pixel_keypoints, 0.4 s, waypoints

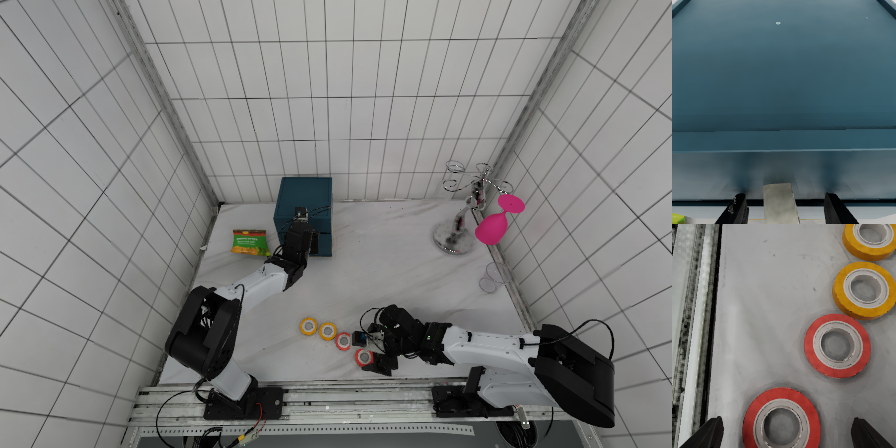R 83 368 784, -65 47 59, 4 -76 65, 79. L -103 26 897, 1 -40 91, 100 2 0, 47. Camera 875, -1 -64 -76

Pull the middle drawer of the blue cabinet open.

R563678500530723496529663503 L462556467476523468458523468
